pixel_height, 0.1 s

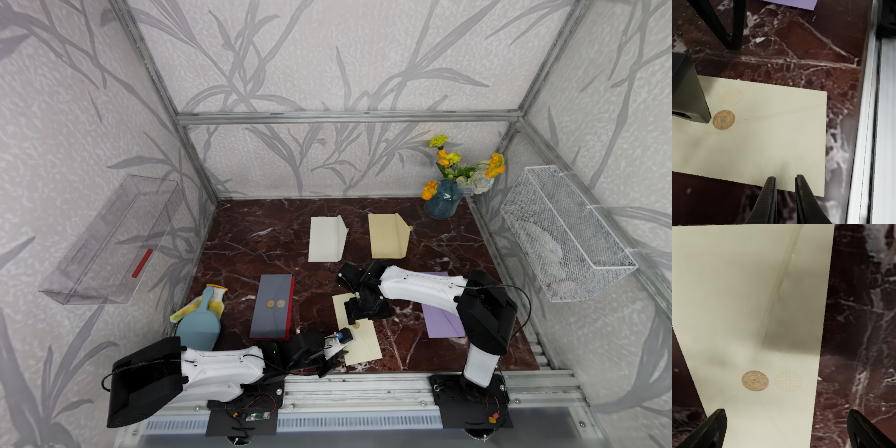R 88 838 310, -2 100 -2, 98 3 18, 83. L 18 843 217, 74 62 26, 36 -3 -93, 14. Camera 886, 0 78 63, 100 0 0

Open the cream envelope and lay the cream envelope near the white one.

R366318048500500500501 L347349057506502491499
